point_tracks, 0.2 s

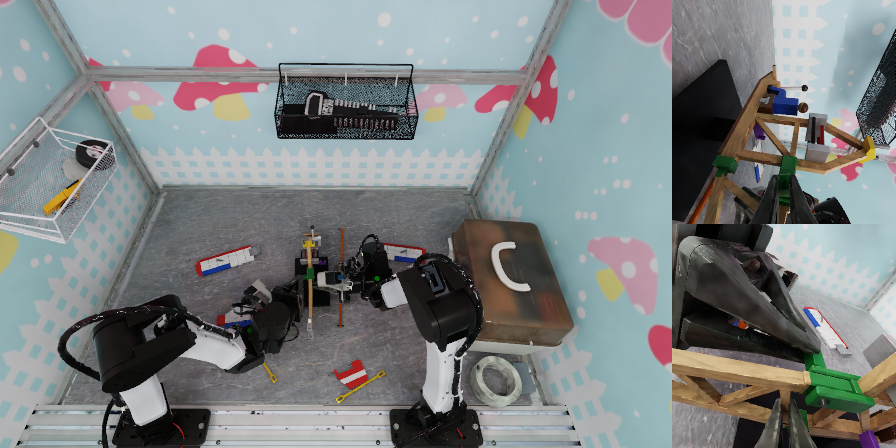R -57 164 894, -98 11 19, -5 -95 30, 5. L -96 146 868, 27 -62 74, -1 -77 -64, 9. Camera 883, 1 -63 -78
0: (359.2, 282.3, 0.871)
1: (314.8, 290.4, 0.890)
2: (314.5, 280.8, 0.898)
10: (280.7, 318.9, 0.780)
11: (298.3, 276.7, 0.859)
12: (299.2, 284.1, 0.878)

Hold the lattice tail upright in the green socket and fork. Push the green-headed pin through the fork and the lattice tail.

0: (359.2, 282.3, 0.871)
1: (314.8, 292.9, 0.888)
2: (314.4, 278.3, 0.900)
10: (280.6, 319.1, 0.779)
11: (298.3, 275.2, 0.854)
12: (299.5, 286.0, 0.881)
